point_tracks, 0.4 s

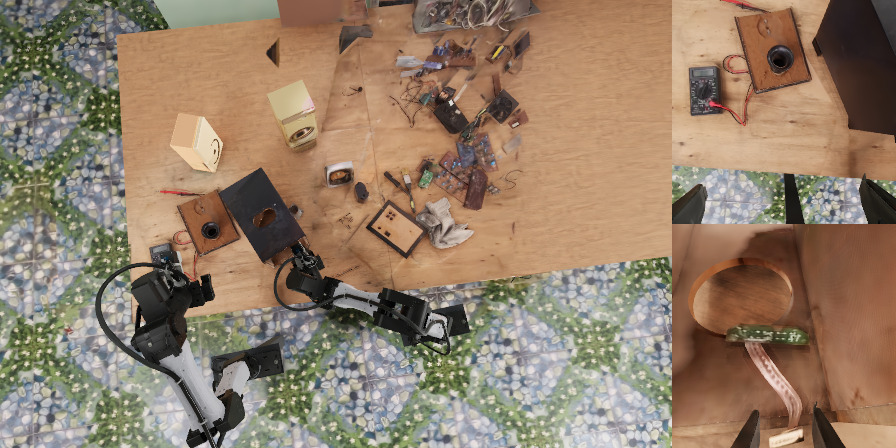R -121 90 1262, -37 -61 70, 89 -46 7, 30. L -375 147 978, -9 -30 95, 98 -20 3, 92. Camera 1307, 0 -19 -98
0: (311.3, 276.7, 1.177)
1: (292.7, 254.6, 1.260)
2: (306.2, 247.6, 1.264)
10: (175.1, 305.0, 0.864)
11: (211.3, 277.2, 0.979)
12: (168.0, 286.0, 0.976)

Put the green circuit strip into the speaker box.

0: (311.0, 276.5, 1.178)
1: (292.5, 254.4, 1.261)
2: (306.0, 247.4, 1.264)
10: (175.1, 305.0, 0.864)
11: (211.3, 277.2, 0.979)
12: (168.0, 285.9, 0.976)
